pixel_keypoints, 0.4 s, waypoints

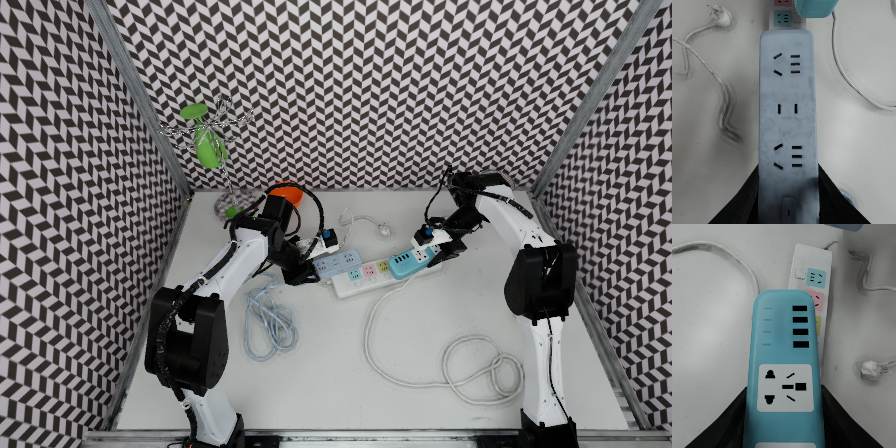R 229 78 929, -54 64 55, -44 -77 47, 56. L -56 114 876, 50 41 76, 31 73 -60, 44. Camera 883, -1 -62 -79

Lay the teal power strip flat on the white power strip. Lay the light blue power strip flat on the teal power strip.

R621506507589558507582542487 L447544500478575515476565485
